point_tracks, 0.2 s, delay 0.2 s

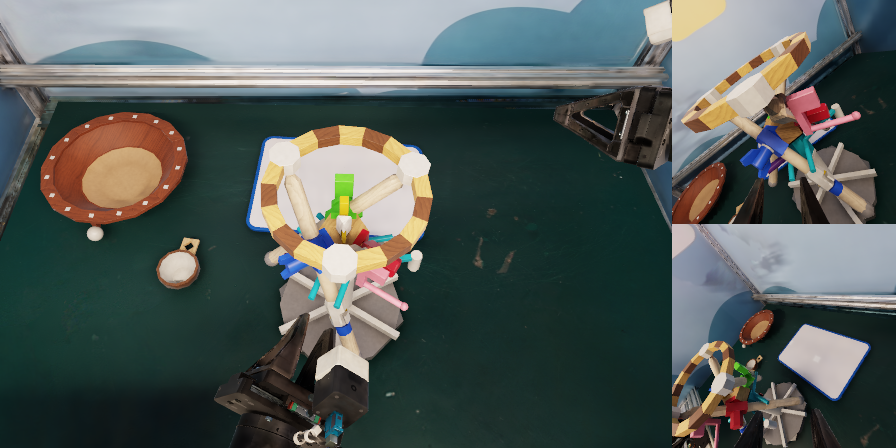R 244 -112 502, -74 -29 60, 66 -20 72, 31. L -24 107 478, 32 -75 58, 79 55 27, 28. Camera 703, 1 -54 -84
0: (717.3, 134.9, 0.430)
1: (566.8, 115.2, 0.484)
2: (582.3, 113.2, 0.521)
10: (259.9, 461.3, 0.409)
11: (330.4, 346.4, 0.484)
12: (291.1, 322.3, 0.472)

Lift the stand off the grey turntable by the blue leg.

0: (717.2, 134.9, 0.430)
1: (566.4, 115.3, 0.483)
2: (582.4, 113.2, 0.521)
10: (265.4, 472.3, 0.433)
11: (338.0, 363.4, 0.508)
12: (283.3, 341.0, 0.509)
